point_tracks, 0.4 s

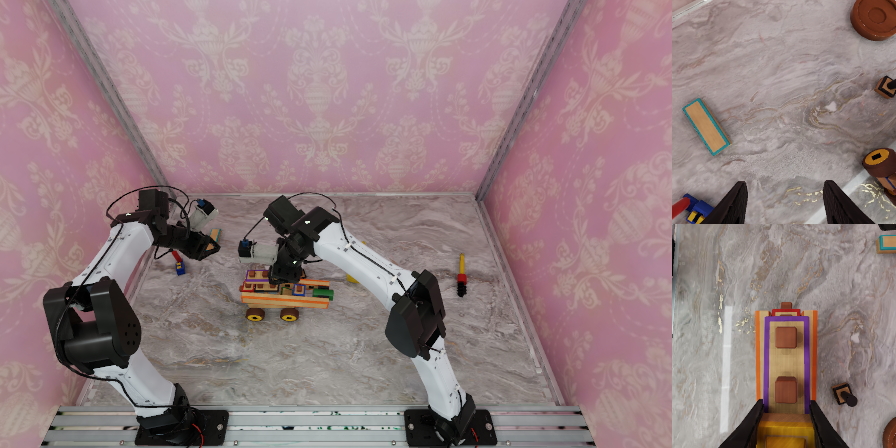R -151 127 789, -50 54 68, 1 -78 63, 31. L -355 56 899, 39 19 90, 80 42 -43, 55. Camera 872, -1 -64 -77
0: (294.7, 251.9, 0.708)
1: (273.4, 284.8, 0.773)
2: (276.1, 266.6, 0.805)
10: (173.7, 237.2, 0.791)
11: (218.3, 249.8, 0.883)
12: (201.4, 238.0, 0.915)

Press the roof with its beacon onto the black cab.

0: (287.2, 254.2, 0.717)
1: (267.5, 285.3, 0.784)
2: (269.9, 271.0, 0.811)
10: (173.6, 237.1, 0.791)
11: (218.3, 249.8, 0.883)
12: (201.4, 237.9, 0.915)
